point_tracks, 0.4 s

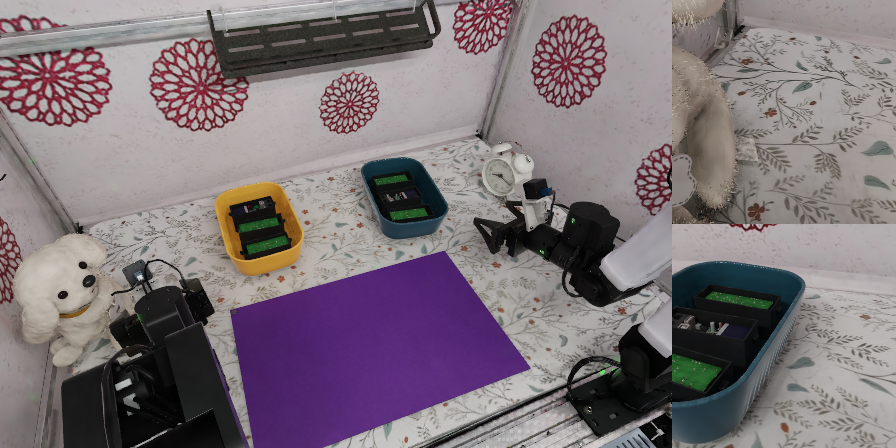R 331 -20 806, -51 -46 72, 85 -38 36, 92. L -303 129 657, -58 -28 76, 79 -44 44, 92. Camera 651, 0 -72 -69
0: (548.3, 243.3, 0.719)
1: (476.2, 224.7, 0.786)
2: (514.4, 204.5, 0.826)
10: (175.6, 336.2, 0.566)
11: (188.2, 283.7, 0.682)
12: (122.6, 318.5, 0.633)

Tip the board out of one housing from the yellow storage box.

10: (179.5, 326.9, 0.566)
11: (202.1, 287.0, 0.688)
12: (147.9, 299.7, 0.655)
